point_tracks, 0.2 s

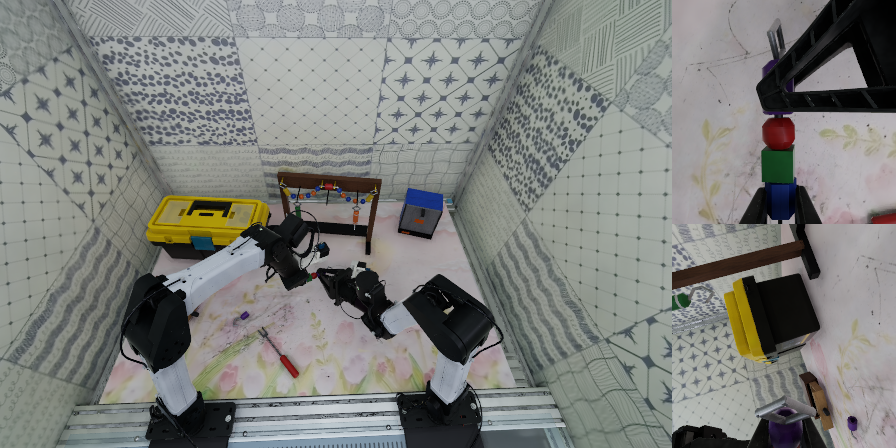R -41 149 861, -76 -36 54, -1 84 55, 16. L -102 159 830, 24 51 83, 49 67 -56, 17. Camera 876, 2 -64 -77
0: (353.9, 294.0, 0.796)
1: (322.0, 269.5, 0.851)
2: (322.2, 278.6, 0.871)
10: (284.5, 262.7, 0.731)
11: (303.3, 284.5, 0.820)
12: (297.9, 274.4, 0.841)

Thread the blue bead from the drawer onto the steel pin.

0: (353.9, 294.0, 0.796)
1: (322.1, 271.5, 0.855)
2: (322.2, 276.7, 0.867)
10: (284.8, 262.8, 0.731)
11: (304.7, 286.2, 0.817)
12: (297.2, 272.7, 0.844)
